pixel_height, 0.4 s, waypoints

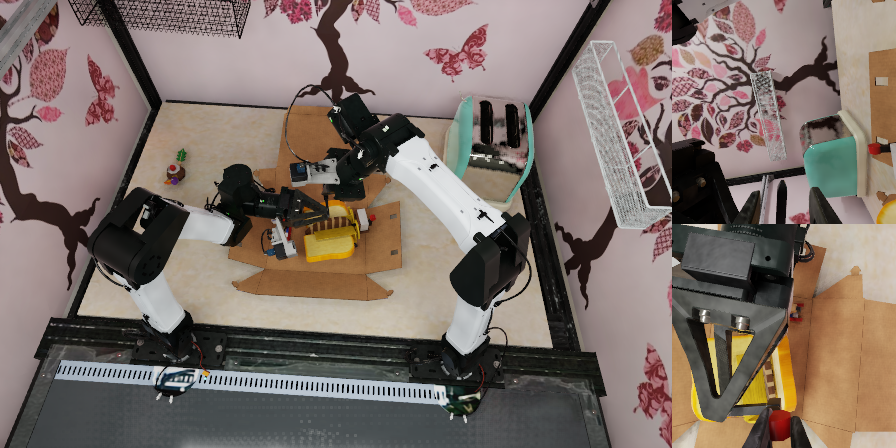R -7 683 475, -46 87 16, -15 -25 96, 13. L -16 726 444, 99 0 -15, 4 97 26, 30. Camera 915, 2 87 50, 100 -2 0

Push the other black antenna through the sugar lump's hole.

R326190231500499500494 L308211189500500500501
